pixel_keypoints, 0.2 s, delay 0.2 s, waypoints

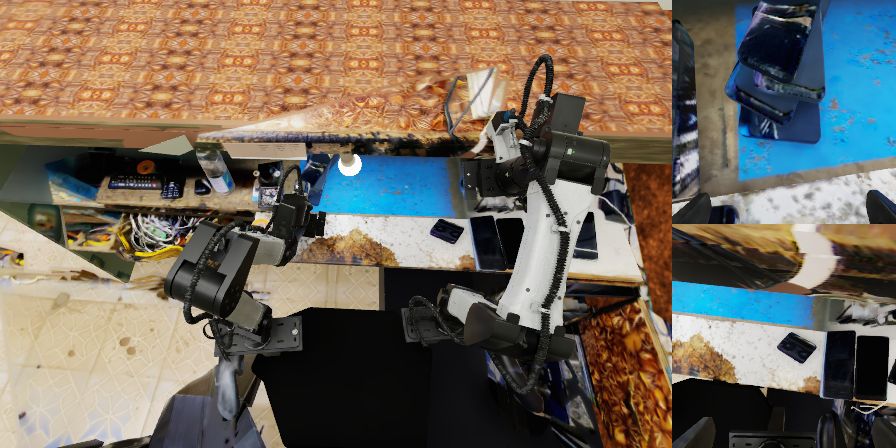R 295 -81 675, -3 -1 100, 100 -7 3, 94. L -89 -33 970, 14 -37 92, 98 16 -9, 94. Camera 875, -1 -47 -88

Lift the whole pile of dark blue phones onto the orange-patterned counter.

L461496505491473501452464500
